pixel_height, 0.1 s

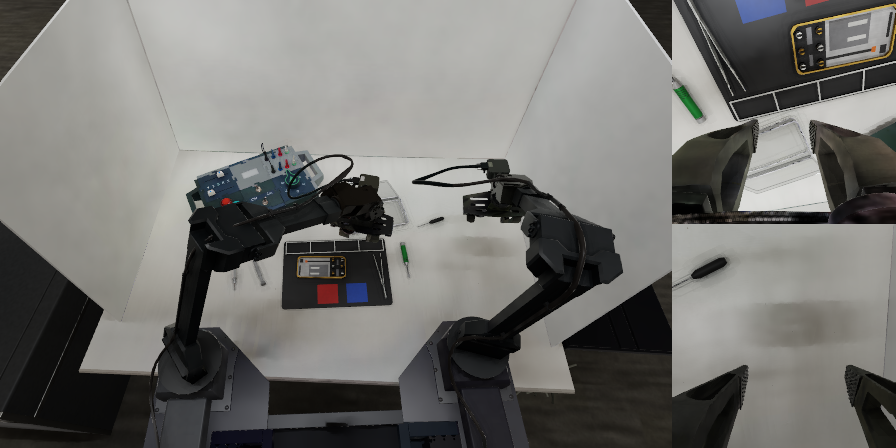R 391 798 539, 14 96 24, 99 -11 -12, 68. L 57 824 503, -5 98 18, -98 -8 18, 43. Camera 961, 0 84 55, 100 0 0

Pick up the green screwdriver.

R491217158502504500500 L390239124516487497499
